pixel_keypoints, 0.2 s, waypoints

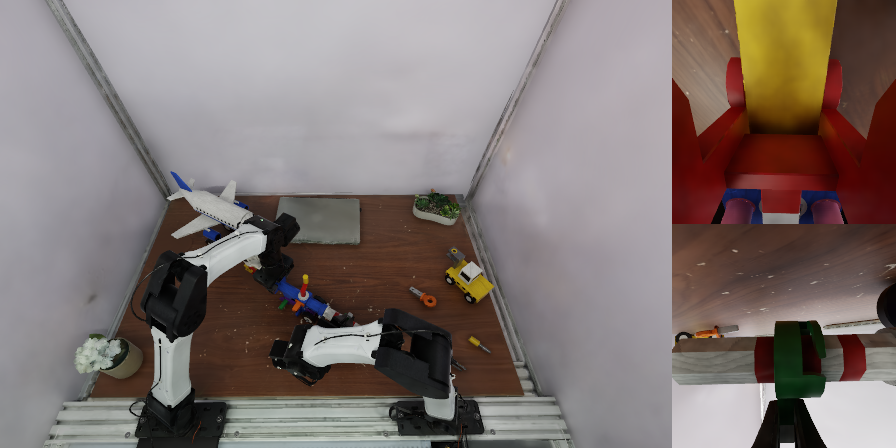R 32 247 826, 42 -27 87, -86 -42 29, 11. L -172 174 933, -2 63 77, 53 -65 55, 52. Camera 896, 1 -63 -78

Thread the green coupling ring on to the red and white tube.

R489685503513644502507638498 L436555500448578496436599504
